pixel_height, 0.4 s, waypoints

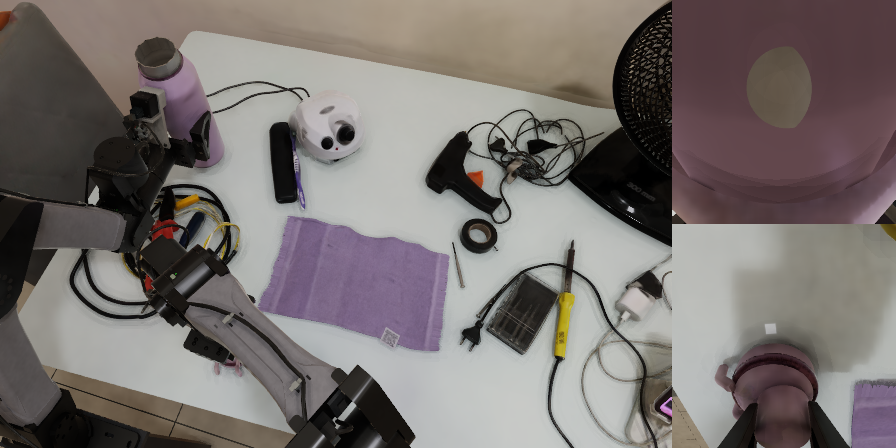R -167 726 177, -2 100 -1, 35 2 94, 35. L -273 619 546, 24 3 97, 97 2 -24, 89. Camera 772, 0 89 46, 100 0 0

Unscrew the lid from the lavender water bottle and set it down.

R232337045501500498465 L182120137496499499459
